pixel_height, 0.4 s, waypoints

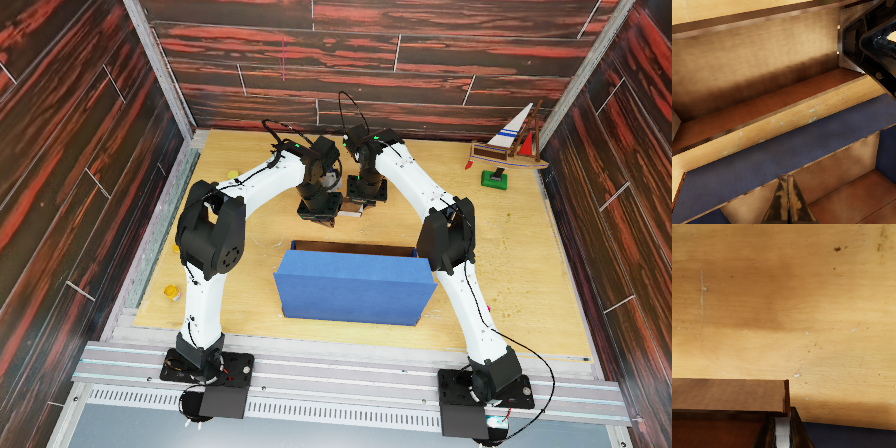R 76 796 580, -10 99 6, 99 11 -6, 8. L -4 777 512, 34 94 -5, 90 -34 -26, 0. Camera 883, 1 84 55, 100 -1 0

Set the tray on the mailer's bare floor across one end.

R377205124501479491492 L324225174518527510500
